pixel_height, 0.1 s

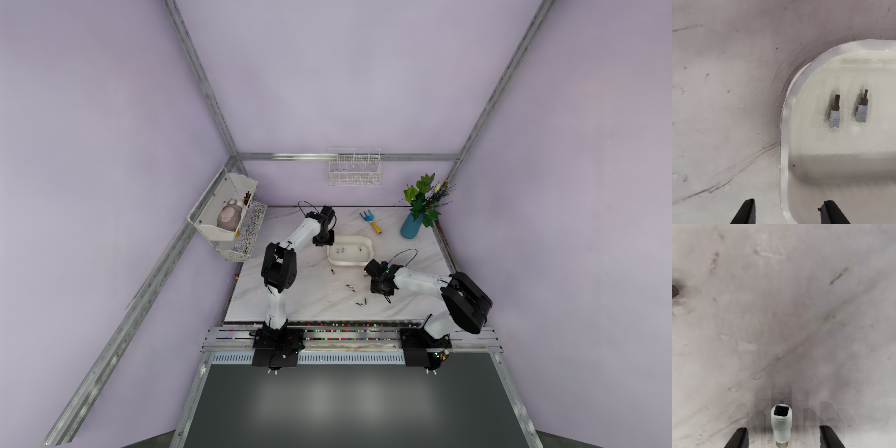R 211 898 330, 3 98 19, 98 1 -21, 37. L -47 807 528, 11 98 17, 99 -11 0, 37. Camera 919, 0 77 63, 100 0 0

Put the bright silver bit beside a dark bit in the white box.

R380290014499501496501 L327243120502500498501
